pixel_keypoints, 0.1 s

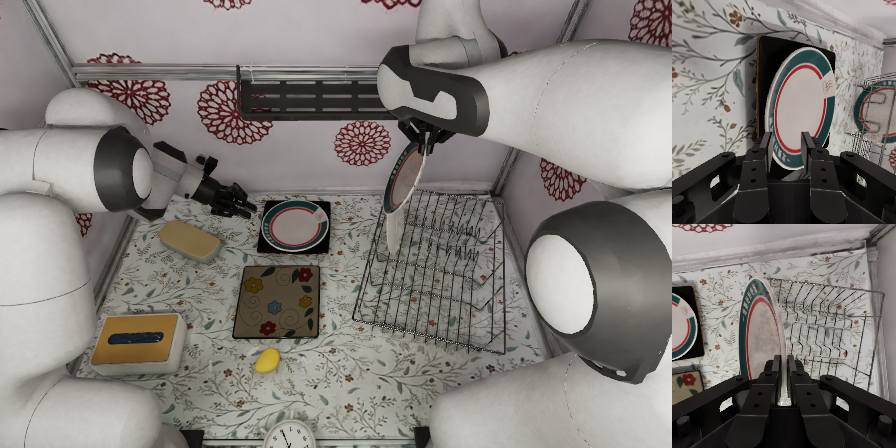R 192 -165 829, 8 53 85, 99 7 -14, 5. L -249 -37 1092, 76 42 50, 65 -49 -58, 26. Camera 903, 0 -64 -77

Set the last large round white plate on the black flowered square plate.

R596315506577384498586385502 L371455480418471471409488478
